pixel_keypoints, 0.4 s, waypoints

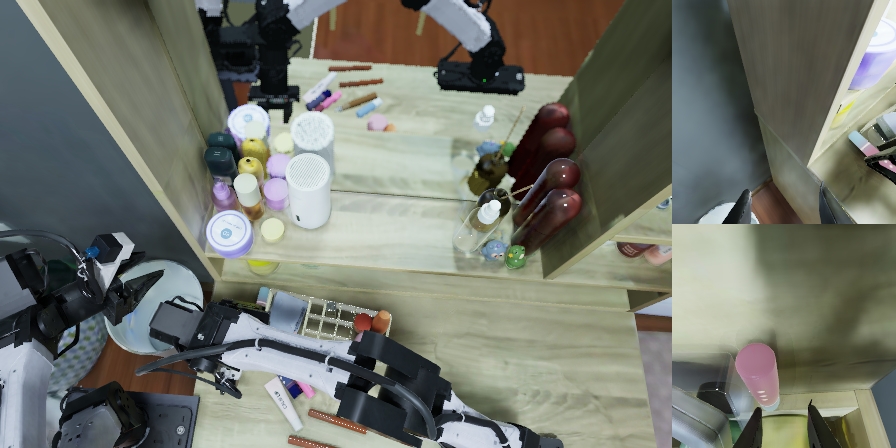R -156 156 867, 4 -9 99, -98 -18 3, 27. L -305 69 780, 61 -38 69, 71 64 -28, 41. Camera 896, 1 -40 -92

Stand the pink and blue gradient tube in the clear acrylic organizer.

R401661505432634503409628505 L240618500323580501303546499
